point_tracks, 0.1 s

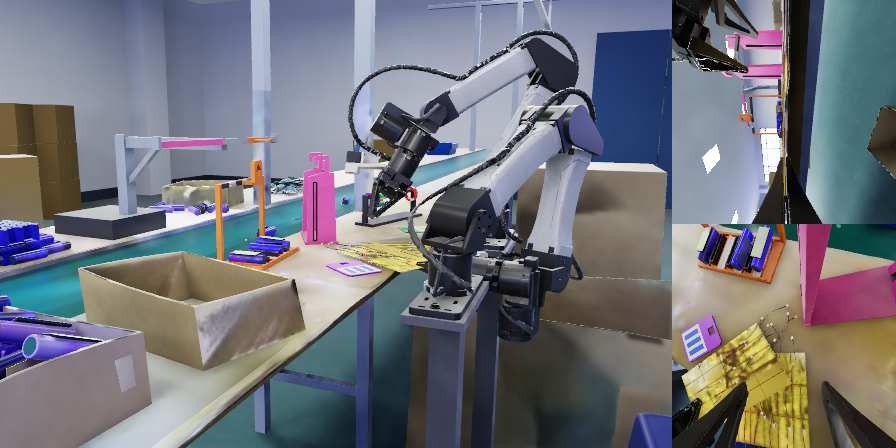R 81 -25 1192, -52 86 -5, -5 2 100, 74. L 157 75 1028, -86 -10 51, -1 98 18, 2. Camera 258, 0 -98 -18
0: (404.1, 163.3, 1.198)
1: (377.6, 211.2, 1.145)
2: (372.2, 213.1, 1.239)
10: (489.1, 275.3, 0.968)
11: (422.8, 271.7, 1.030)
12: (423.2, 260.0, 1.026)

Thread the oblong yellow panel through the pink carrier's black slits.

0: (402.7, 160.2, 1.204)
1: (375.0, 206.0, 1.149)
2: (366.6, 207.4, 1.242)
10: (489.3, 271.8, 0.967)
11: (422.9, 267.7, 1.029)
12: (423.3, 256.9, 1.025)
